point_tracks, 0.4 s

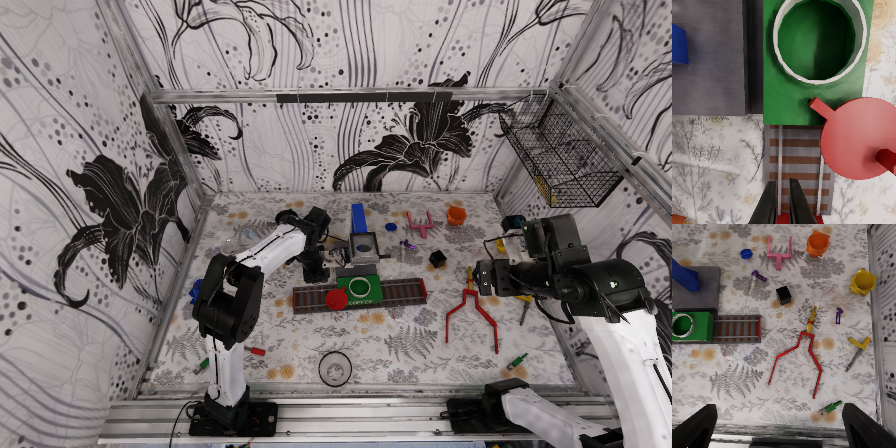R 338 104 661, -2 10 99, 100 -5 3, 91. L -35 157 922, 26 60 76, 11 76 -64, 10. Camera 897, -1 -64 -77
0: (536.6, 278.2, 0.542)
1: (472.7, 275.9, 0.660)
2: (525.4, 272.9, 0.663)
10: (310.6, 256.7, 0.831)
11: (324.5, 282.7, 0.913)
12: (323.6, 273.7, 0.932)

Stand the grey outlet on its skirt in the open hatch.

0: (536.6, 278.3, 0.542)
1: (472.8, 276.0, 0.659)
2: (525.5, 273.0, 0.662)
10: (294.9, 253.6, 0.869)
11: (312.9, 272.0, 0.963)
12: (307.8, 262.2, 0.982)
